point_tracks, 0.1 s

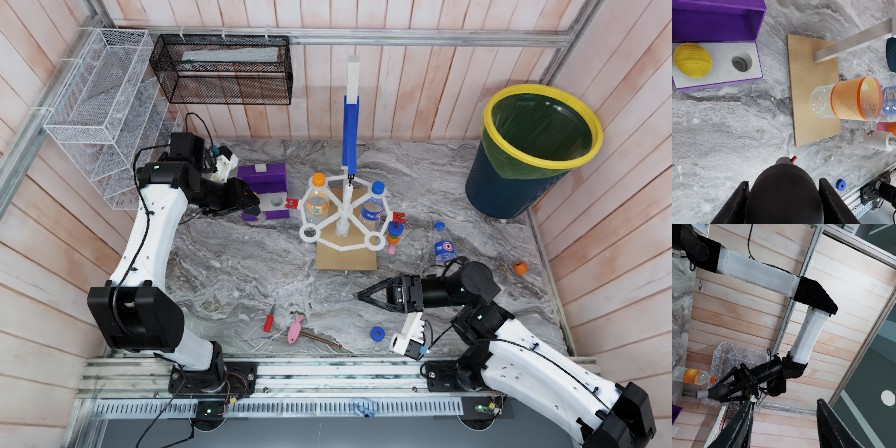R 57 133 675, -99 3 -14, 13 -20 -97, 41. L -208 -47 857, 49 13 86, 87 -17 -46, 44. Camera 947, 1 -50 -86
0: (429.1, 292.6, 0.692)
1: (363.5, 296.2, 0.705)
2: (370.4, 296.1, 0.646)
10: (206.4, 193.3, 0.753)
11: (257.6, 201.0, 0.842)
12: (236.9, 206.5, 0.872)

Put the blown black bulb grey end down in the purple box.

0: (428.0, 293.0, 0.696)
1: (362.9, 297.0, 0.711)
2: (369.4, 296.5, 0.651)
10: (215.9, 187.4, 0.790)
11: (258.7, 199.1, 0.889)
12: (239.2, 200.6, 0.910)
